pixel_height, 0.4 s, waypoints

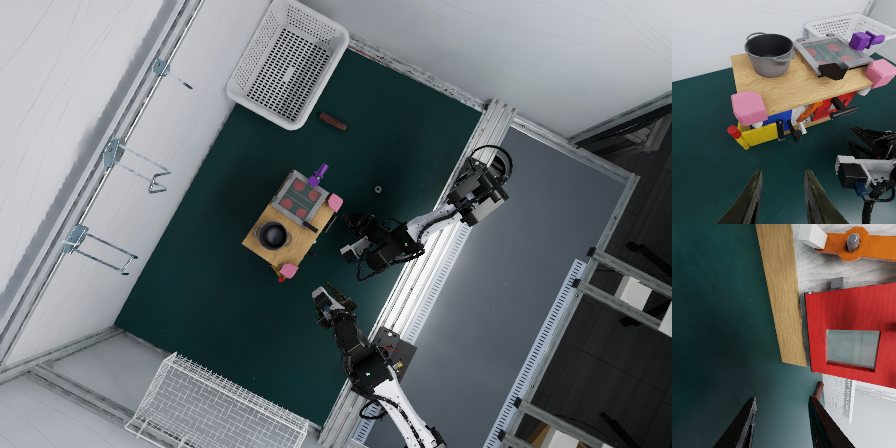R 45 1322 70, -74 51 45, -32 -84 43, 42. L -33 1153 -123, -50 50 71, 81 0 58, 35. Camera 1378, 0 100 4, 100 0 0

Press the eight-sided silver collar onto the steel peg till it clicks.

R379192053465501441501 L322289224500500500501
